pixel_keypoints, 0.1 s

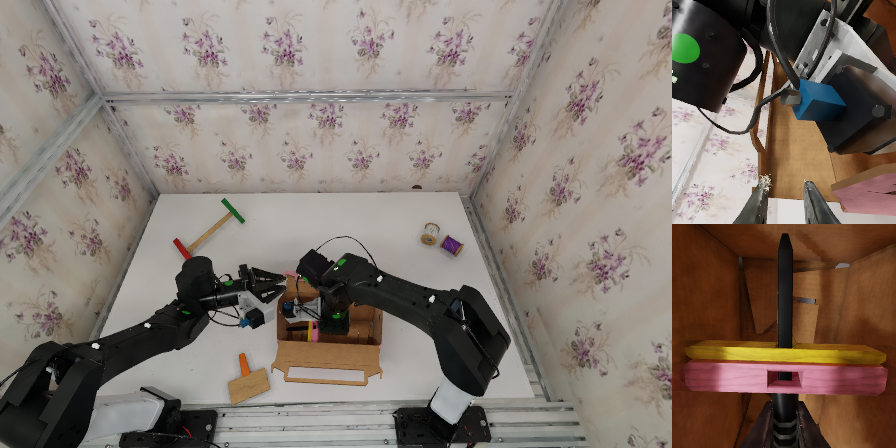R -18 246 816, -16 64 75, -3 -77 64, 16. L -128 139 783, 94 -14 32, -2 90 44, 26. Camera 885, 1 -65 -76

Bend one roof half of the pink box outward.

R500617500493657506493646494 L393600493448597492446569486
